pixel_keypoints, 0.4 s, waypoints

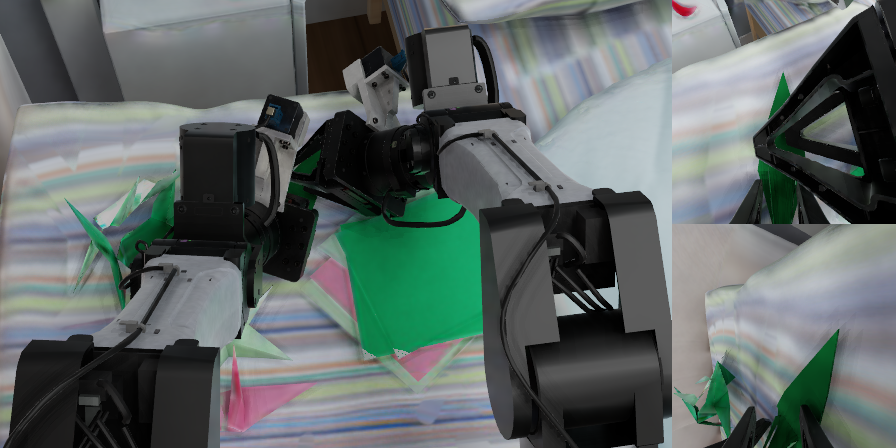R -31 -45 922, -76 9 64, 63 36 69, 33. L -50 -13 908, 24 -21 95, 94 30 -17, 26. Camera 810, 0 -48 -87

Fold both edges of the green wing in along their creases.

R568412503450421503489458505 L407518498467483499432466497
